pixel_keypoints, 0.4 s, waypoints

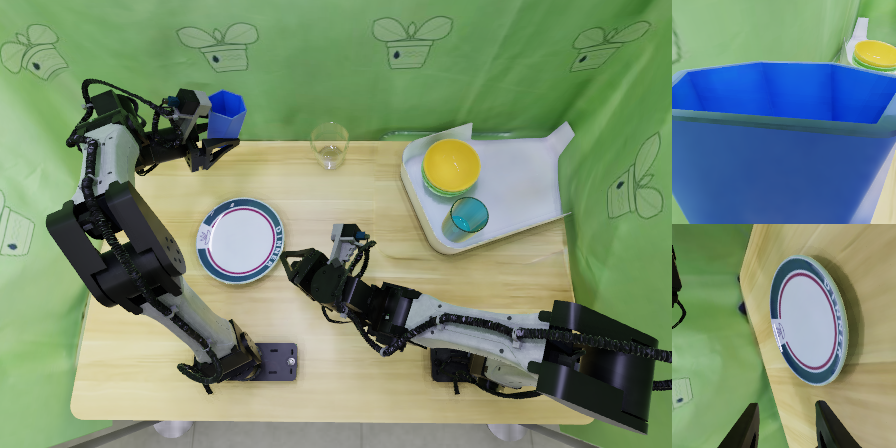R -82 69 718, -70 -33 63, 41 54 74, 34. L -208 -177 748, 82 -33 46, 49 83 -28, 54. Camera 830, -1 -31 -95

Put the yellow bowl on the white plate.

R578510497521484534545497524 L328384500396371508388352492
